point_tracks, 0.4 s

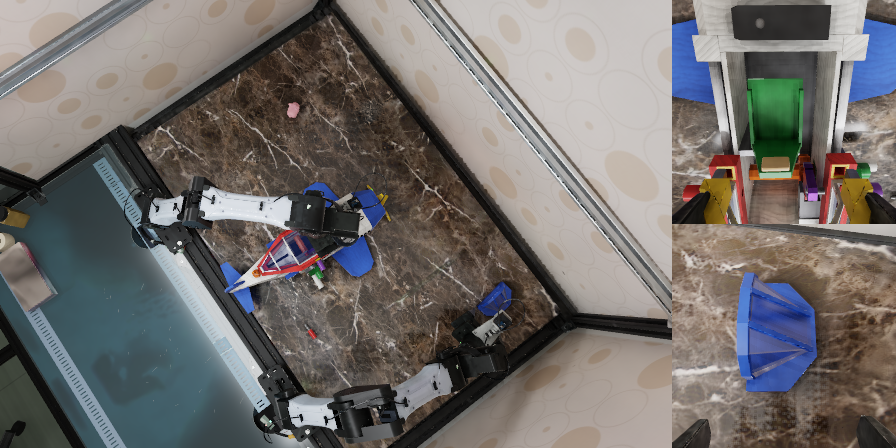R 387 262 1255, 51 -38 78, 70 71 -11, 80. L -39 19 1195, 3 16 99, 51 84 -15, 82. Camera 1346, 0 -15 -99
0: (470.3, 350.5, 1.162)
1: (469.6, 309.9, 1.261)
2: (497.7, 337.9, 1.250)
10: (316.8, 223.8, 1.076)
11: (330.7, 249.0, 1.187)
12: (309.9, 214.2, 1.202)

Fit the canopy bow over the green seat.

0: (470.3, 350.5, 1.162)
1: (469.5, 309.9, 1.261)
2: (497.8, 338.0, 1.250)
10: (315.8, 224.0, 1.078)
11: (324.9, 241.6, 1.193)
12: (312.3, 220.9, 1.201)
